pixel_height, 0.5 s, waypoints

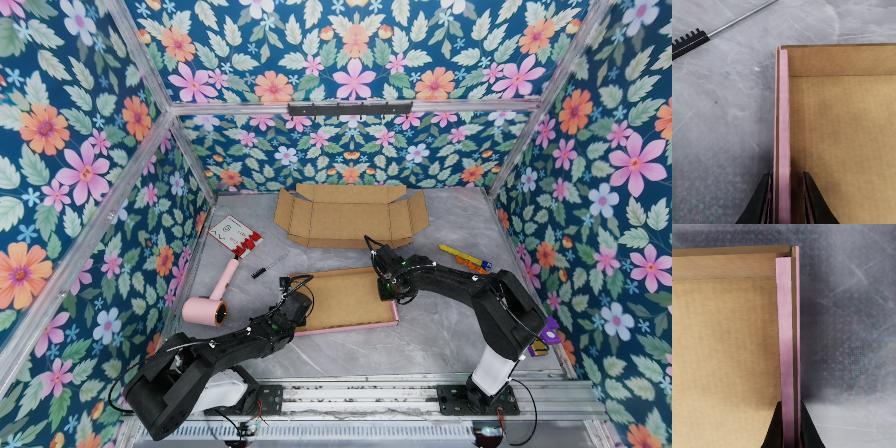R 161 887 399, -2 98 21, 100 0 9, 10. L -158 888 360, -7 73 68, 100 1 9, 23. Camera 910, -1 79 61, 100 2 0

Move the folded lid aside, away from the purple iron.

R391293023500500500490 L290306022501501499491
